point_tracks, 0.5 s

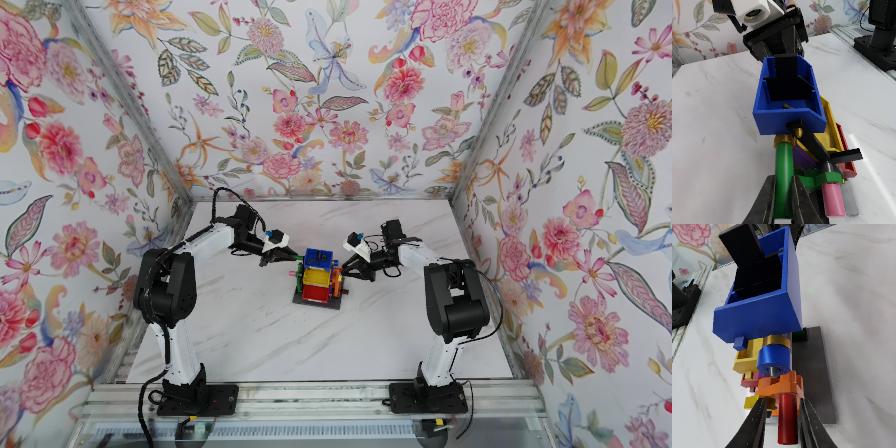R 31 142 888, -88 30 36, 14 -57 81, 25. L -135 101 882, 91 33 25, -17 84 -51, 13. Camera 901, 0 -64 -77
0: (381.8, 259.6, 0.845)
1: (344.9, 274.5, 0.870)
2: (346.5, 264.4, 0.906)
10: (254.7, 244.4, 0.852)
11: (291.3, 261.3, 0.873)
12: (293.8, 251.9, 0.890)

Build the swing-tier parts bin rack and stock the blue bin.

0: (383.1, 259.8, 0.845)
1: (346.4, 274.7, 0.872)
2: (348.1, 264.6, 0.909)
10: (255.6, 242.8, 0.859)
11: (292.3, 257.6, 0.885)
12: (293.9, 251.8, 0.895)
